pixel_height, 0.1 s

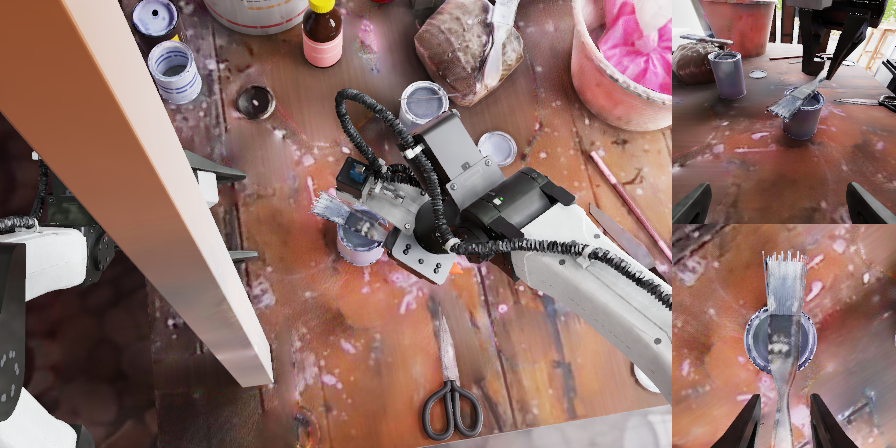R 72 870 268, -35 92 19, 45 -1 90, 35. L -108 886 296, 96 25 16, 16 0 -99, 93. Camera 956, 0 95 31, 100 0 0

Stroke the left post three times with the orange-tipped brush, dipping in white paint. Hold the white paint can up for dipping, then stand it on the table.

R406219148514500510501 L241216070500500500501
